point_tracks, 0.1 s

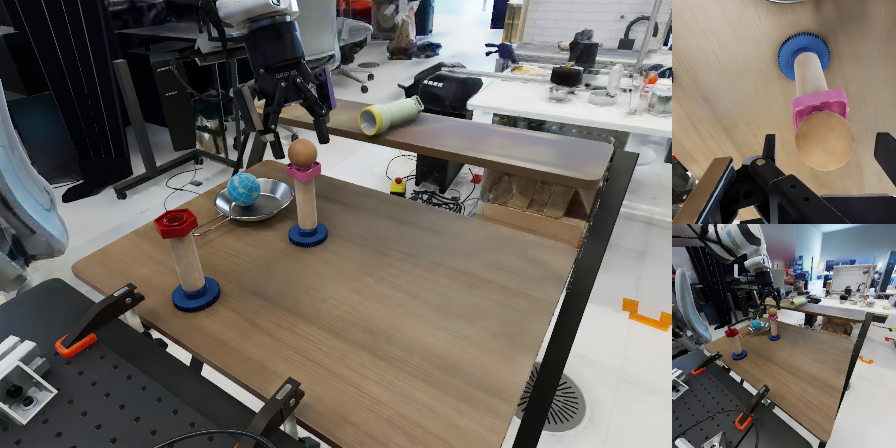R -48 -108 628, 25 93 28, 78 -36 50, 72. Camera 401, -4 -84 -55
0: (278.4, 62.0, 0.594)
1: (274.8, 157.7, 0.605)
2: (327.6, 140.0, 0.651)

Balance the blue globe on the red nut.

0: (270.9, 24.3, 0.571)
1: (265.0, 125.2, 0.583)
2: (323.6, 108.2, 0.632)
